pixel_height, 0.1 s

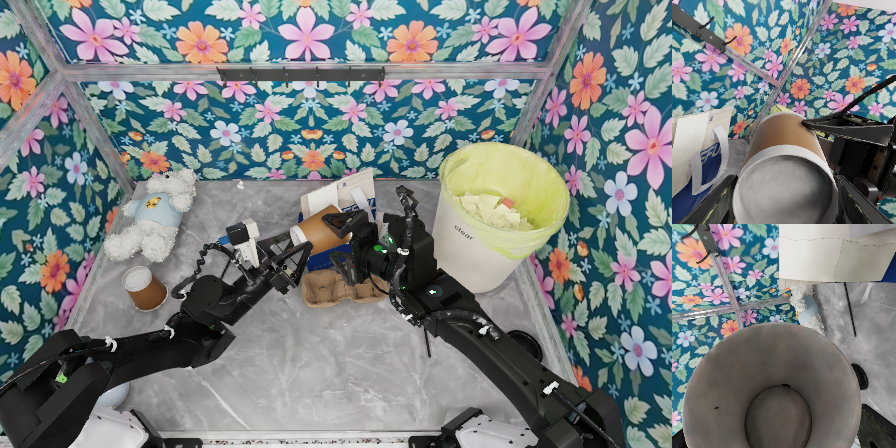R -5 596 438, -75 25 61, 14 96 -22, 91. L -67 592 426, 71 -29 64, 45 -50 -74, 66. Camera 895, 0 78 62, 100 0 0

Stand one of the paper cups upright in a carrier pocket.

R329232308502501501500 L299242303500500500497
